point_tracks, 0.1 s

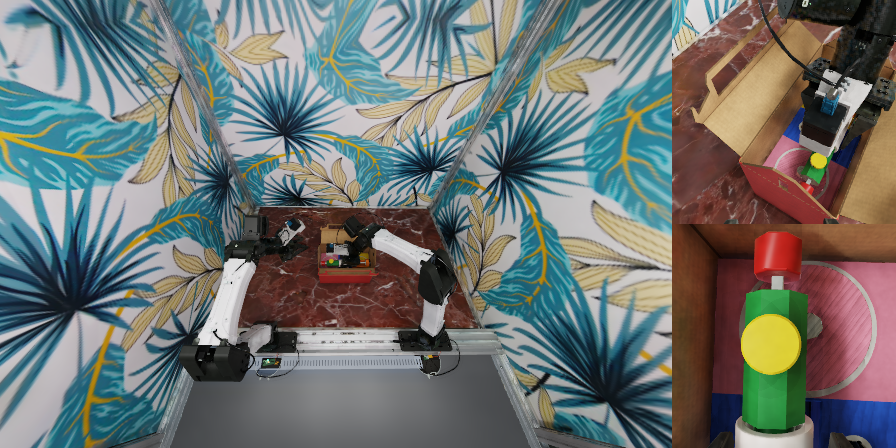R 28 168 839, -46 59 67, -3 -76 65, 44. L -123 72 695, 72 0 69, 51 67 -54, 38. Camera 890, 2 -63 -78
0: (356.5, 248.0, 0.759)
1: (342.7, 268.1, 0.818)
2: (342.0, 255.3, 0.860)
10: (271.5, 246.1, 0.612)
11: (306.0, 249.4, 0.679)
12: (299.5, 238.0, 0.711)

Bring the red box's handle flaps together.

0: (356.9, 247.3, 0.752)
1: (343.4, 268.6, 0.809)
2: (342.5, 254.8, 0.855)
10: (271.6, 246.0, 0.612)
11: (306.0, 249.4, 0.680)
12: (299.5, 238.0, 0.711)
